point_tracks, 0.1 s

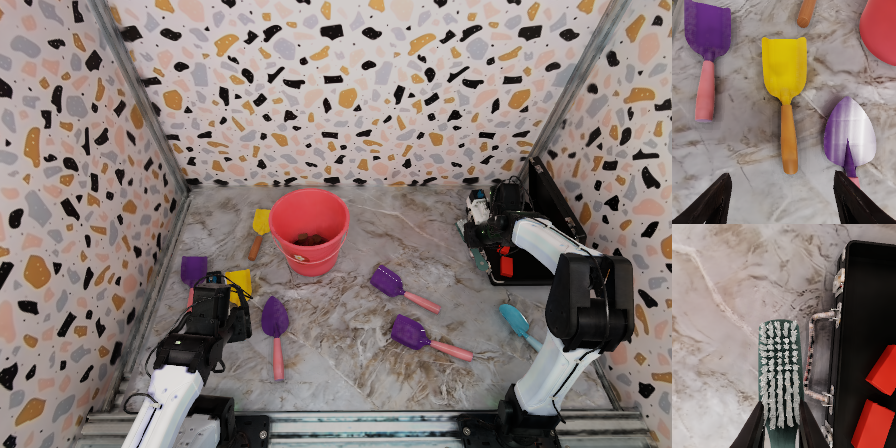R 377 36 970, -6 15 99, 99 -12 8, 24. L -247 216 796, -11 4 99, 98 -13 12, 70. Camera 871, 0 -65 -76
0: (493.3, 231.3, 0.851)
1: (464.0, 237.9, 0.968)
2: (479.0, 236.0, 0.972)
10: (215.4, 332.9, 0.676)
11: (247.6, 315.7, 0.801)
12: (207.4, 322.1, 0.790)

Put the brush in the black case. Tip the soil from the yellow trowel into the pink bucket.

0: (496.7, 226.7, 0.875)
1: (475.9, 233.1, 0.993)
2: (483.0, 233.1, 0.993)
10: (215.4, 333.0, 0.676)
11: (247.7, 315.7, 0.801)
12: (207.3, 322.2, 0.790)
